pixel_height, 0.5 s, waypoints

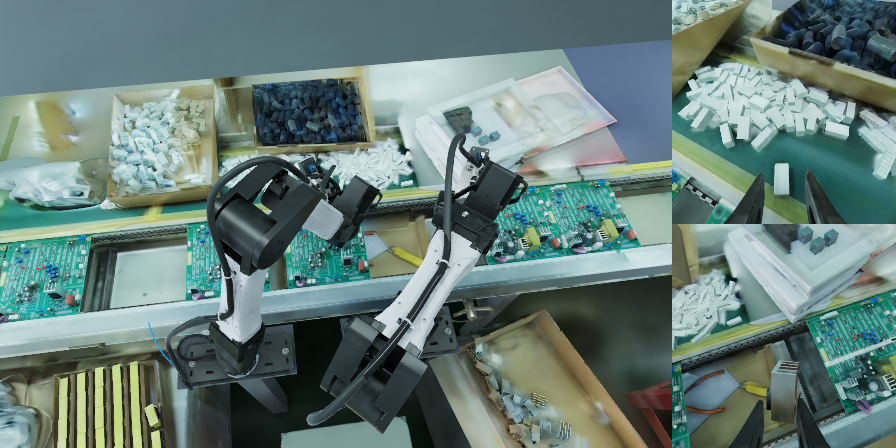R 239 704 441, 16 72 68, 97 0 -22, 21. L -68 822 549, -49 43 76, 84 1 54, 27. Camera 1106, 0 87 49, 100 -1 0

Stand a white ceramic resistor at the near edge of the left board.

R458204405500500500490 L303190286504496500501
